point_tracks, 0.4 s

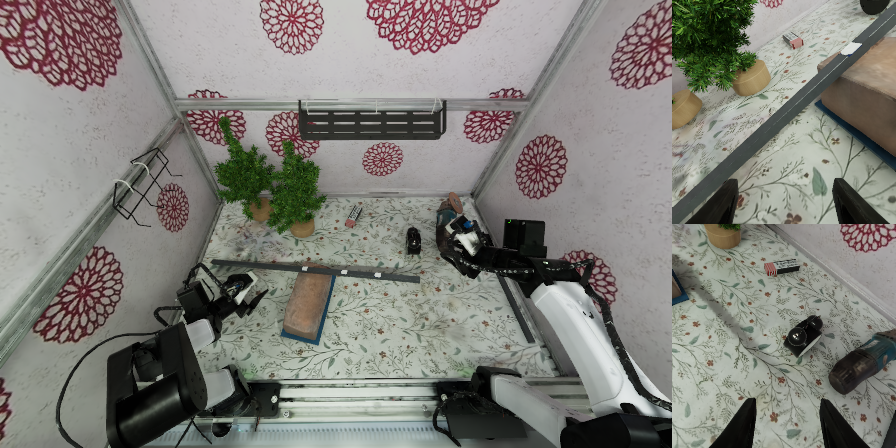R 314 71 676, -41 -8 91, 73 -62 28, 48. L -246 187 766, 54 -35 76, 71 69 -18, 71. Camera 795, 0 -63 -77
0: (494.4, 259.4, 0.567)
1: (443.2, 258.2, 0.667)
2: (458.3, 242.0, 0.686)
10: (222.0, 308.2, 0.674)
11: (266.1, 295.1, 0.758)
12: (247.1, 273.8, 0.774)

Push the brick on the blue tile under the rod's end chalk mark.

0: (476.5, 260.5, 0.555)
1: (426.6, 272.0, 0.640)
2: (435.4, 251.8, 0.671)
10: (229.1, 305.8, 0.687)
11: (273.8, 305.9, 0.752)
12: (263.8, 278.7, 0.779)
